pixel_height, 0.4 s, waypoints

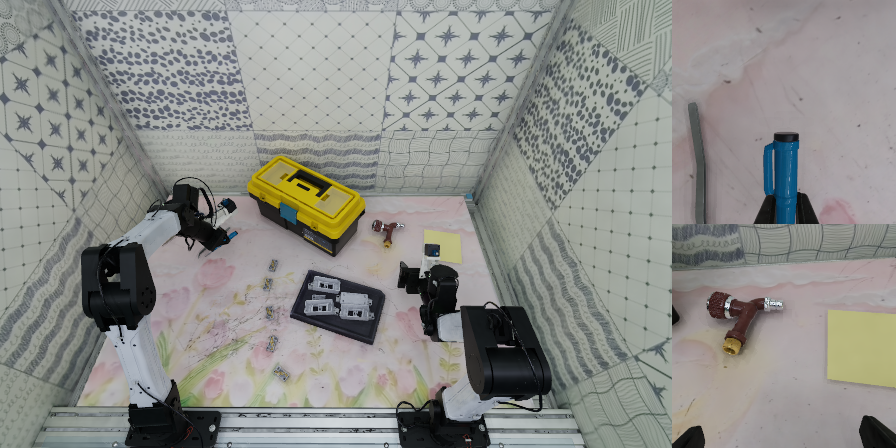R 236 801 500, -5 40 92, 100 6 3, 87. L -342 808 597, 31 88 37, 77 0 -64, 12. Camera 886, 0 77 63, 100 0 0

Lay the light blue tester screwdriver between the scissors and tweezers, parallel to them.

R418265086 L208227063500487498488
